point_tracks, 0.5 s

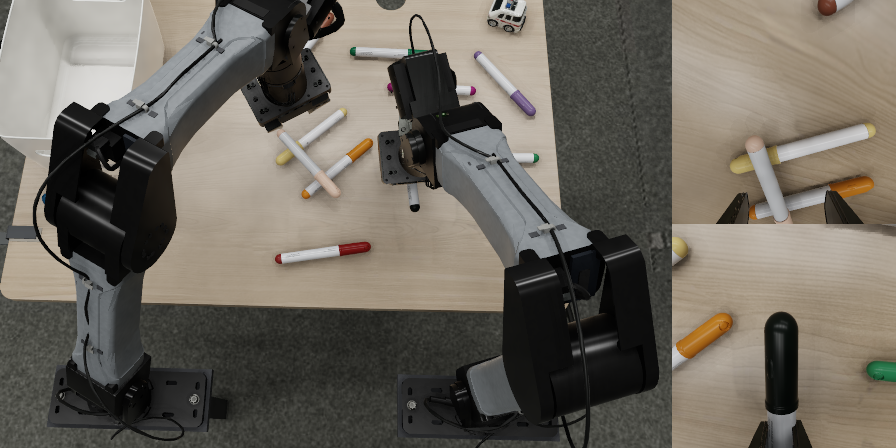R 102 -87 858, -5 -1 100, 99 -10 5, 14. L -60 -154 862, 6 23 97, 88 -46 6, 44. Camera 855, 0 -31 -95
0: (426.1, 151.8, 0.738)
1: (397.4, 162.0, 0.857)
2: (421.4, 159.7, 0.859)
10: (280.8, 73.1, 0.746)
11: (313.6, 102.8, 0.864)
12: (272.5, 123.7, 0.860)

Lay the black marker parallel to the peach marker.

0: (367.8, 95.1, 0.756)
1: (344.3, 130.6, 0.871)
2: (360.5, 119.2, 0.876)
10: (218.5, 1.6, 0.797)
11: (254.7, 48.0, 0.914)
12: (214.1, 31.4, 0.917)
